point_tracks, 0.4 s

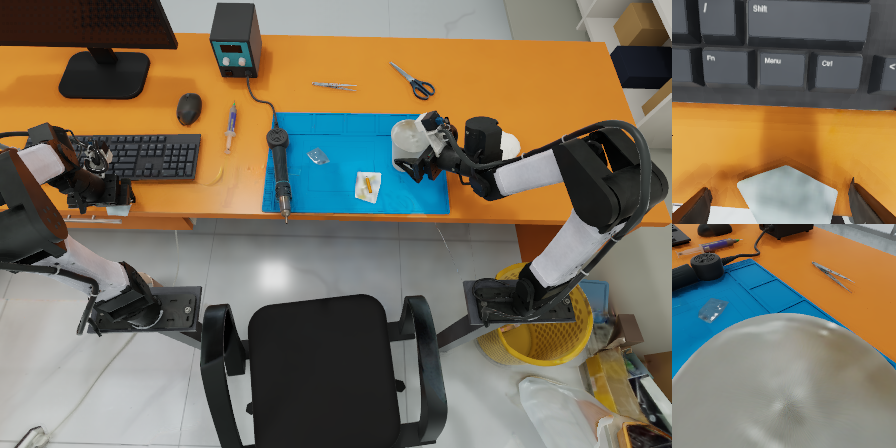R 176 -179 930, -72 -34 60, 61 -72 33, 91. L -525 -56 923, -3 20 98, 100 -6 4, 83. Camera 841, 1 -42 -91
0: (456.0, 160.6, 0.858)
1: (397.0, 164.3, 0.912)
2: (422.7, 133.3, 0.948)
10: (82.3, 184.9, 0.806)
11: (135.3, 198.9, 0.925)
12: (90.5, 201.5, 0.921)

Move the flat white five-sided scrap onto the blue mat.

0: (453.8, 161.5, 0.864)
1: (395.5, 165.2, 0.919)
2: (421.6, 135.2, 0.957)
10: (85.6, 190.3, 0.810)
11: (138.2, 204.7, 0.929)
12: (93.8, 207.5, 0.925)
